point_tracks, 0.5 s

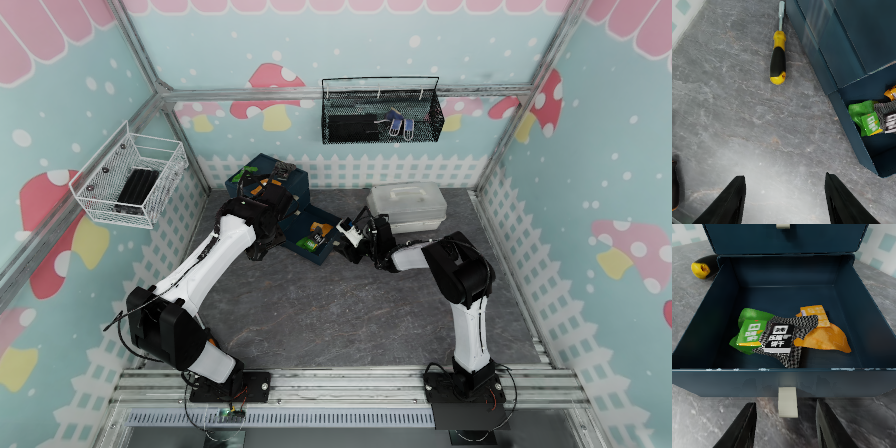R 15 69 979, -77 -6 64, 51 -66 55, 43. L -207 56 792, -27 27 93, 83 -43 36, 58. Camera 859, 0 -63 -78
0: (369.7, 248.1, 0.902)
1: (335.7, 250.6, 0.962)
2: (345.0, 237.7, 0.997)
10: (262.8, 234.0, 0.681)
11: (274.3, 237.9, 0.806)
12: (248.5, 250.6, 0.778)

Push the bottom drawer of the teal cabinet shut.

0: (361.8, 243.9, 0.916)
1: (328.6, 246.5, 0.975)
2: (338.1, 233.9, 1.010)
10: (262.9, 234.1, 0.681)
11: (274.4, 237.9, 0.806)
12: (248.5, 250.6, 0.778)
